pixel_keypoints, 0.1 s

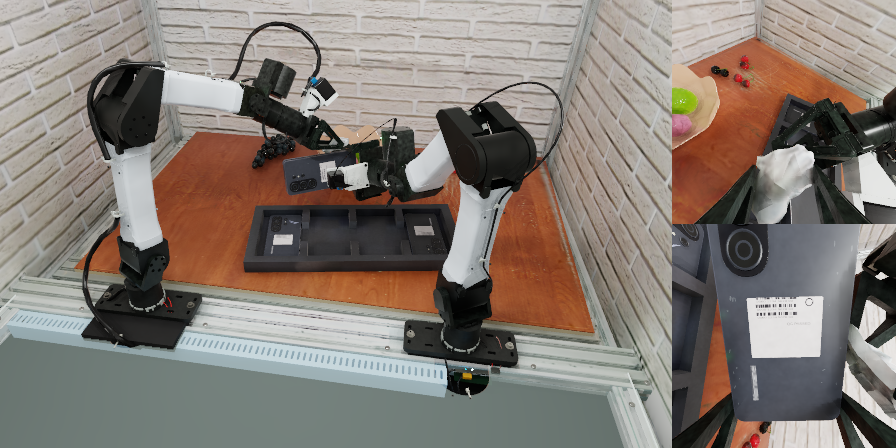R 37 -133 1104, -54 -22 81, -9 -94 -32, 78. L -2 -184 1071, 86 32 40, 30 33 -90, 50. Camera 701, 0 -81 -59

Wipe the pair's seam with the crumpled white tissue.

R547424499516431493514394504 L460345507508381520505378485
